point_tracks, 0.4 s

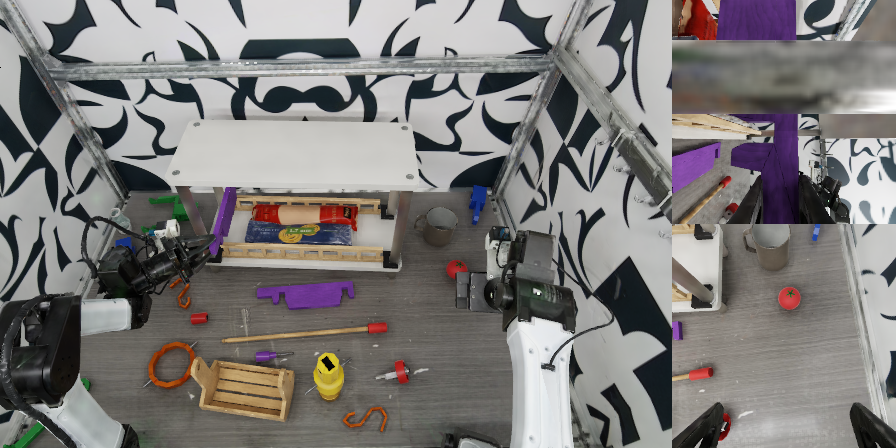R 281 123 753, 6 8 99, 100 6 -7, 92. L -270 42 867, 82 -44 37, 0 -64 -77, 24. Camera 889, -1 -63 -77
0: (508.4, 295.8, 0.634)
1: (455.0, 287.3, 0.757)
2: (515.5, 291.5, 0.749)
10: (157.4, 270.1, 0.823)
11: (209.1, 237.1, 0.850)
12: (214.0, 249.2, 0.884)

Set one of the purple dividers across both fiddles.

0: (508.4, 295.8, 0.634)
1: (455.0, 287.2, 0.757)
2: (515.7, 291.5, 0.749)
10: (160.7, 267.3, 0.836)
11: (212.8, 238.1, 0.871)
12: (214.9, 243.5, 0.887)
